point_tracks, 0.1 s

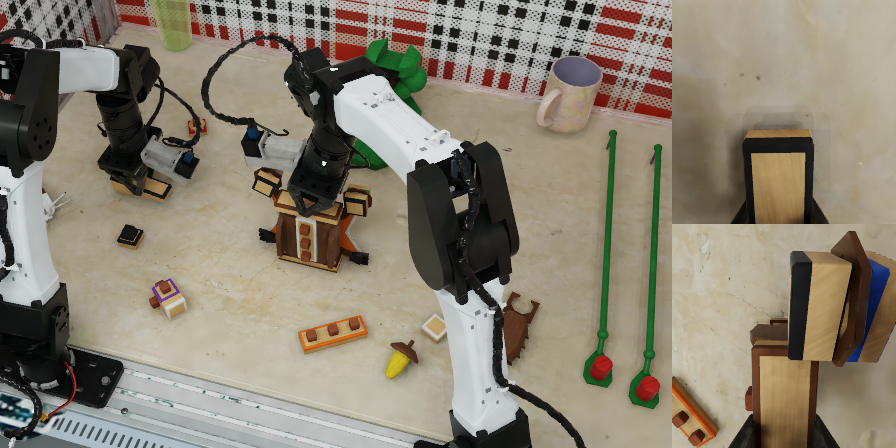R -39 -31 1088, -25 55 80, 29 -74 60, 31. L -325 -68 1263, 0 64 77, -30 73 -61, 31. Camera 952, 0 -64 -77
0: (328.8, 149.9, 0.992)
1: (303.3, 215.6, 1.073)
2: (314.3, 190.0, 1.103)
10: (125.6, 130.4, 1.171)
11: (133.9, 194.0, 1.248)
12: (147.9, 172.6, 1.279)

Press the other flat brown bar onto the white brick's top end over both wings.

0: (328.9, 154.4, 0.999)
1: (308.3, 213.2, 1.087)
2: (312.6, 203.3, 1.099)
10: (125.7, 130.3, 1.171)
11: (138.2, 187.4, 1.257)
12: (143.7, 179.1, 1.269)
